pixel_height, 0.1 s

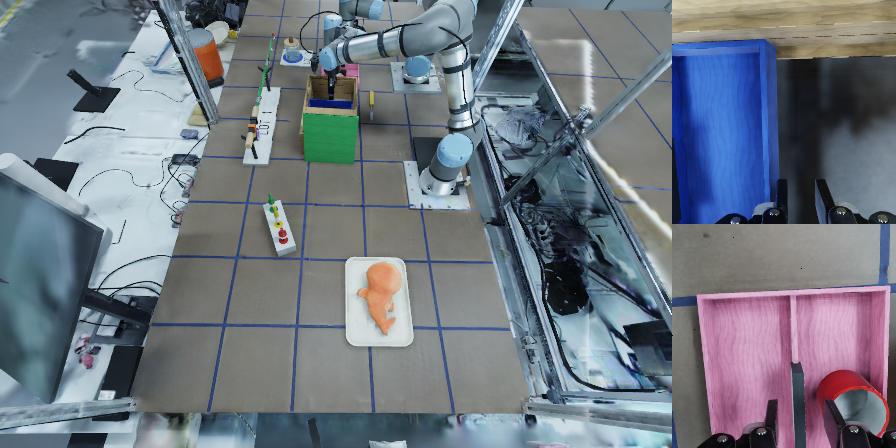R 68 920 1476, 0 100 0, -5 0 -100, 32. L 6 923 1210, -1 99 -16, 4 16 99, 22. Camera 1014, 3 87 48, 100 -3 0

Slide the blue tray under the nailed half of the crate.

R343063094500500500501 L331099092500500500500
